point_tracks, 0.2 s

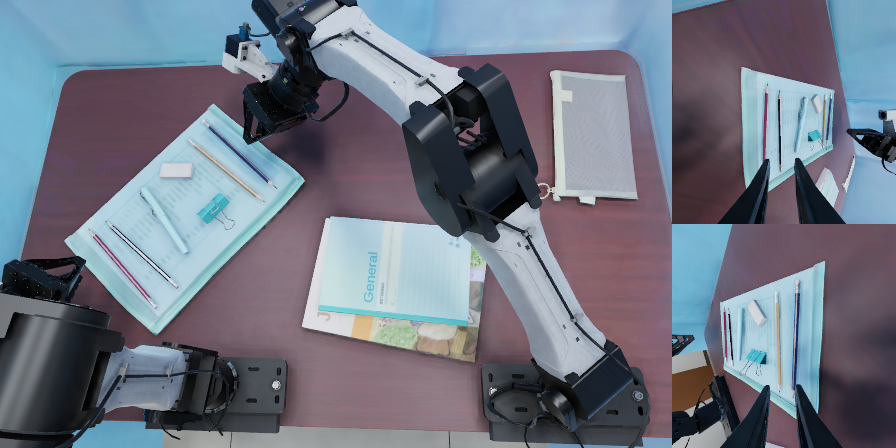R -120 -135 733, -56 45 70, 59 -37 72, 26. L -358 65 666, 23 -39 89, 45 -77 -46, 27. Camera 710, -9 -33 -94
0: (296.2, 81.6, 0.650)
1: (245.3, 137.7, 0.717)
2: (266.9, 130.5, 0.750)
10: (-0.4, 321.5, 0.559)
11: (77.5, 258.7, 0.655)
12: (70.7, 283.7, 0.677)

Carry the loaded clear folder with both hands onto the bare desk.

0: (304.3, 69.4, 0.632)
1: (249.3, 126.2, 0.698)
2: (271.8, 119.7, 0.732)
10: (-12.8, 323.5, 0.550)
11: (65.9, 262.0, 0.650)
12: (56.9, 287.6, 0.669)
